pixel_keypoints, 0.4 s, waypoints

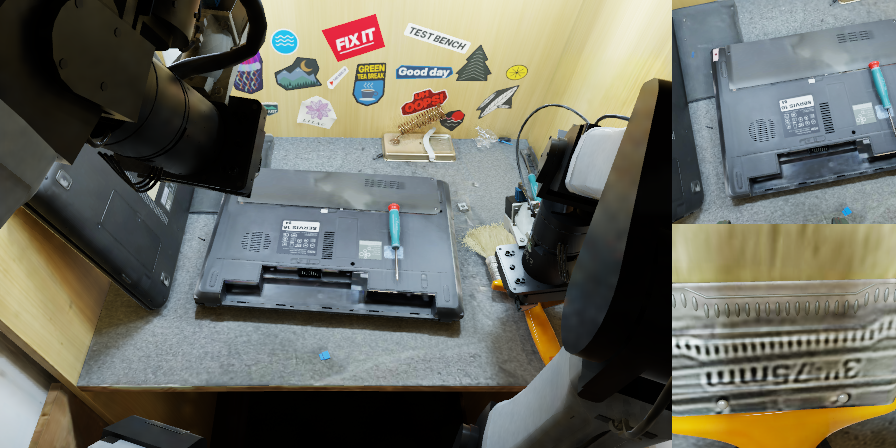R 250 100 606, 10 62 77, 99 -12 -4, 26. L -95 -57 420, 13 6 99, 97 18 -14, 46. Camera 550, 1 -64 -77

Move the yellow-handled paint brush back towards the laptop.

R711541523677623519704619518 L328350501432413500358395502
